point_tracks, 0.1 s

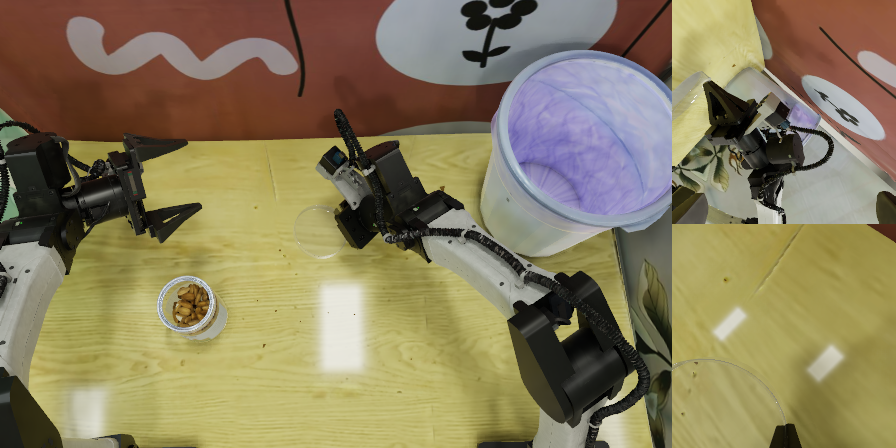R 7 -18 969, -53 -1 85, 67 -62 41, 0. L -208 -66 820, 87 -31 39, -8 -87 -49, 93. Camera 981, 0 -32 -95
0: (384.3, 212.8, 0.867)
1: (336.3, 216.8, 0.965)
2: (344.6, 209.1, 0.973)
10: (96.9, 201.9, 0.774)
11: (176.8, 138.4, 0.793)
12: (193.9, 212.5, 0.848)

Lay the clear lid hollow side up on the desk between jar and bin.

0: (380.7, 227.7, 0.857)
1: (350.2, 233.7, 0.970)
2: (357.9, 224.8, 0.974)
10: (95.0, 201.8, 0.769)
11: (175.1, 137.4, 0.787)
12: (192.7, 212.1, 0.844)
